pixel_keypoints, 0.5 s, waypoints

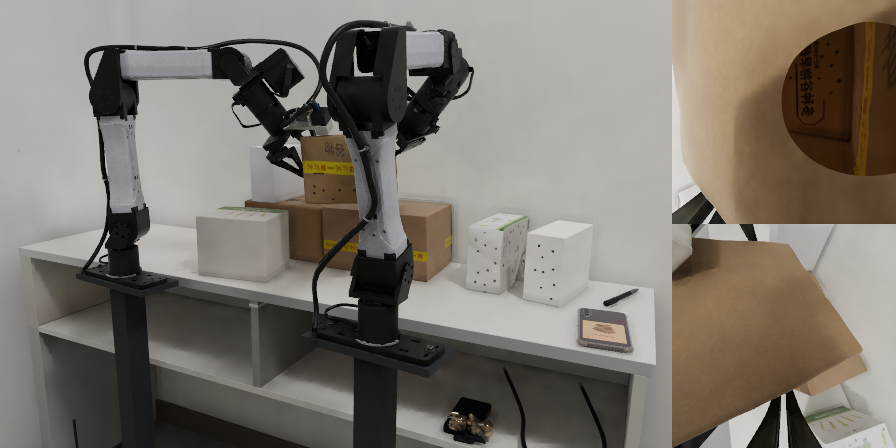R 107 -140 1119, -42 53 74, 70 -32 63, 4. L -58 -135 1196, 58 70 42, -34 68 -66, 76. Camera 370, 0 -98 -20

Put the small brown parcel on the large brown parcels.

R574325618538377609544376605 L461317596491391582508356571
